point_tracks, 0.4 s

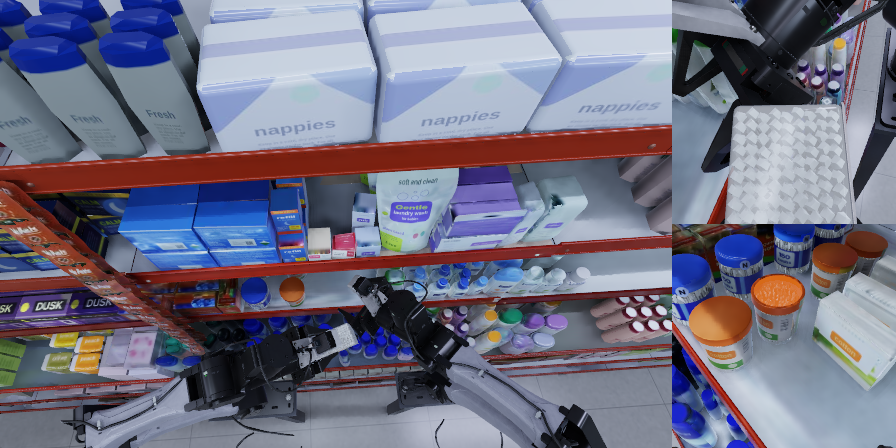R 44 176 864, -68 -26 68, 62 -70 35, 90. L -17 255 759, 76 -7 65, 36 87 -33, 46. Camera 980, -2 -51 -86
0: (392.9, 318.7, 0.782)
1: (340.0, 314.5, 0.845)
2: (367.3, 279.5, 0.883)
10: (279.6, 361.5, 0.682)
11: (333.6, 358.9, 0.748)
12: (322.5, 328.3, 0.770)

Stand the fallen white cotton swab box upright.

0: (369.1, 311.9, 0.814)
1: (322.1, 299.2, 0.885)
2: (354.5, 271.0, 0.915)
10: (269.7, 353.8, 0.714)
11: (323.5, 347.1, 0.778)
12: (310.0, 322.7, 0.806)
